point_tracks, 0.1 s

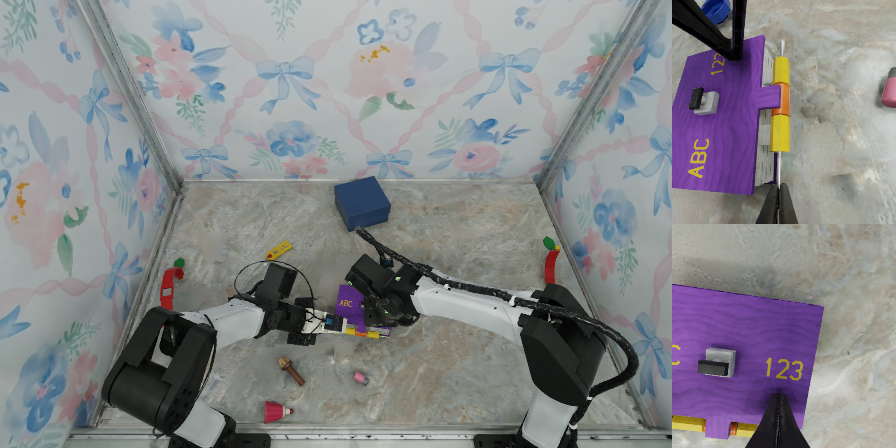R 107 208 881, -1 37 93, 100 2 0, 0. L -14 237 886, 73 34 59, -16 93 -34, 3. Camera 881, 0 -62 -78
0: (390.8, 306.3, 0.770)
1: (378.9, 315.6, 0.881)
2: (387.7, 315.8, 0.881)
10: (287.5, 317.5, 0.815)
11: (329.0, 333.1, 0.882)
12: (330.6, 322.9, 0.890)

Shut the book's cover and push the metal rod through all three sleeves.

0: (391.8, 305.3, 0.766)
1: (380.2, 315.7, 0.877)
2: (389.0, 315.9, 0.877)
10: (287.4, 317.5, 0.815)
11: (329.0, 332.4, 0.883)
12: (330.5, 323.5, 0.889)
